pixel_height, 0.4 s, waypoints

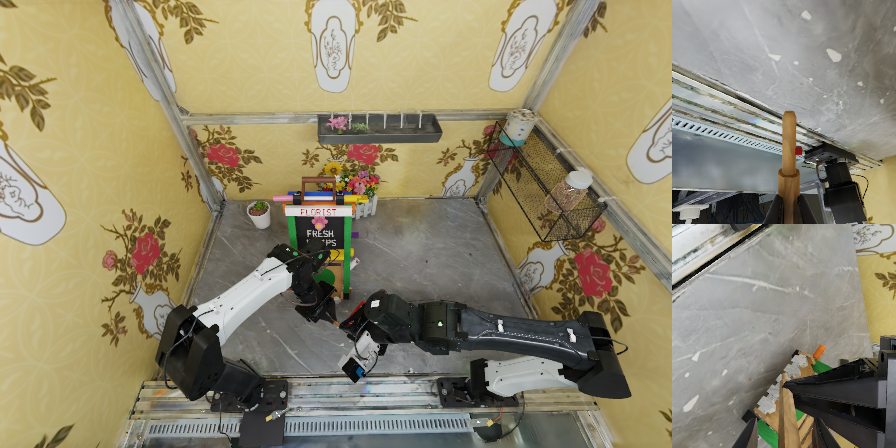R 19 682 244, -67 70 23, -59 -70 41, 32. L -23 724 290, 45 85 -26, 67 -13 73, 10. Camera 889, -1 76 65, 100 1 0

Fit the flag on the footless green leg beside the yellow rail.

R348330207500500500468 L331319164500500500490
